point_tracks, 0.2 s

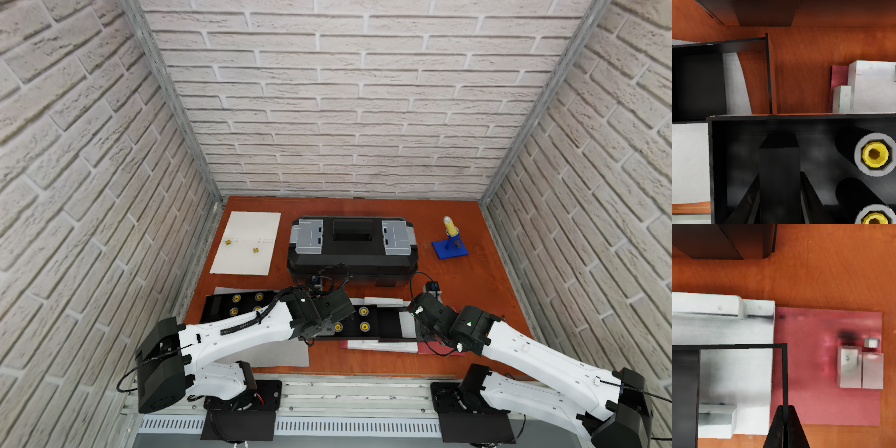R 257 281 790, 2 22 97, 100 -2 -2, 3. L -54 269 779, 1 30 95, 100 -1 -1, 23. Camera 895, 1 -63 -78
0: (441.5, 329.3, 0.674)
1: (422.8, 323.3, 0.791)
2: (430.9, 323.2, 0.790)
10: (312.8, 321.9, 0.664)
11: (324.5, 320.5, 0.778)
12: (309.0, 320.6, 0.779)

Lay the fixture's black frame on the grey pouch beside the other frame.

0: (429.0, 329.6, 0.664)
1: (413.3, 321.8, 0.782)
2: (420.5, 321.8, 0.781)
10: (297.9, 320.9, 0.657)
11: (308.5, 318.1, 0.773)
12: (301.3, 318.0, 0.773)
